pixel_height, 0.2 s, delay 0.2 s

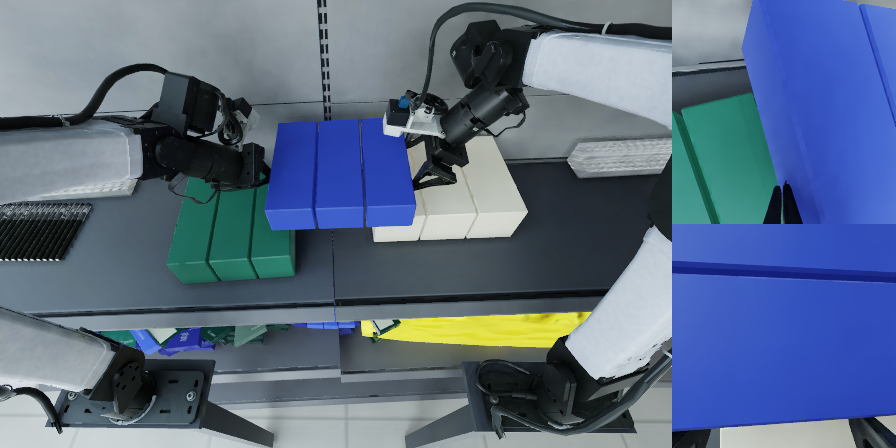R 132 413 437, -53 84 12, 1 -13 99, 91. L -126 434 428, 52 72 46, 85 -44 -28, 0. Camera 571, -1 80 59, 100 1 0

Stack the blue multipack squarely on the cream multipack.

R431157171501487513501 L317155174508504489500
